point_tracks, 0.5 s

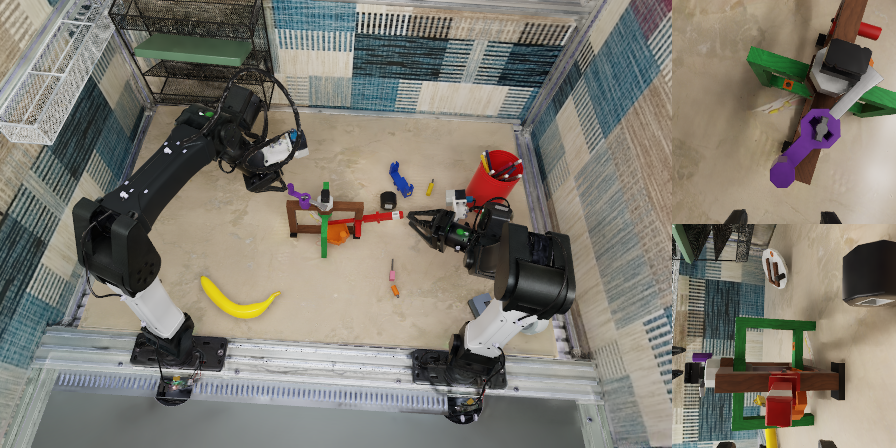R 186 -10 980, -84 -36 41, 22 47 86, 36. L -122 -95 893, 46 31 83, 30 83 -48, 33. Camera 946, 2 -49 -87
0: (463.1, 238.7, 0.931)
1: (413.6, 214.2, 0.956)
2: (414.9, 225.5, 1.004)
10: (243.7, 155.3, 0.793)
11: (282.5, 189.9, 0.880)
12: (276.8, 170.9, 0.905)

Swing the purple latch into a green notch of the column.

0: (460.8, 239.6, 0.935)
1: (411.2, 215.8, 0.960)
2: (412.8, 226.9, 1.008)
10: (243.8, 155.0, 0.793)
11: (282.7, 189.5, 0.880)
12: (277.0, 170.4, 0.905)
